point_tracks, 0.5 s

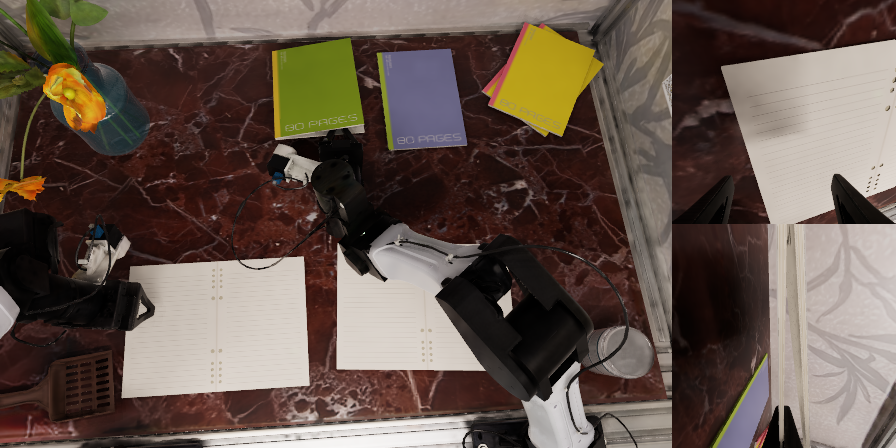R 4 -160 744, -6 -87 49, -2 -49 -87, 2. L -325 134 695, 23 28 93, 97 -3 -23, 71. Camera 758, 2 -28 -96
0: (343.1, 188.1, 0.685)
1: (338.6, 132.7, 0.754)
2: (338.5, 123.8, 0.734)
10: (66.8, 300.3, 0.584)
11: (153.4, 310.2, 0.685)
12: (103.1, 309.1, 0.706)

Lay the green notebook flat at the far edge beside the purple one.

0: (343.2, 188.3, 0.689)
1: (338.5, 133.6, 0.758)
2: (338.4, 125.5, 0.741)
10: (67.3, 302.9, 0.583)
11: (155.1, 313.2, 0.682)
12: (104.7, 312.0, 0.705)
